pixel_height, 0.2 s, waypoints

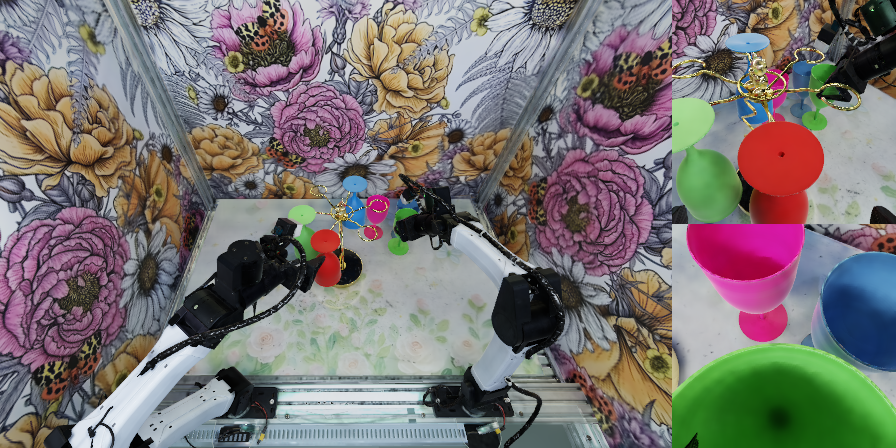R 229 699 592, -27 74 61, 90 -3 44, 78. L -71 529 373, 56 32 76, 81 -1 -59, 93. Camera 878, 0 76 65, 100 0 0

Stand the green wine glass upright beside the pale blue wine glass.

R406232157492501500459 L305253339497500503501
